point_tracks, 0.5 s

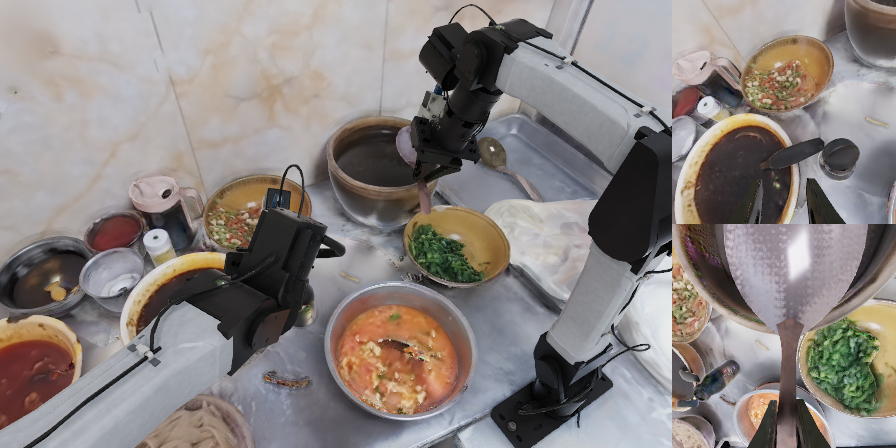R 140 -79 748, -29 57 77, 96 15 25, 15. L -104 57 645, -20 -16 97, 97 14 22, 32. Camera 710, 0 -67 -74
0: (458.3, 121.1, 0.655)
1: (412.3, 173.6, 0.744)
2: (431.6, 177.3, 0.752)
10: (266.5, 290.2, 0.529)
11: (280.3, 266.8, 0.651)
12: (243.3, 262.5, 0.639)

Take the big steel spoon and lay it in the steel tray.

0: (486.5, 104.6, 0.696)
1: (448.7, 157.3, 0.790)
2: (458.9, 157.2, 0.796)
10: (197.3, 268.0, 0.533)
11: (223.1, 260.8, 0.656)
12: (185.7, 267.2, 0.644)
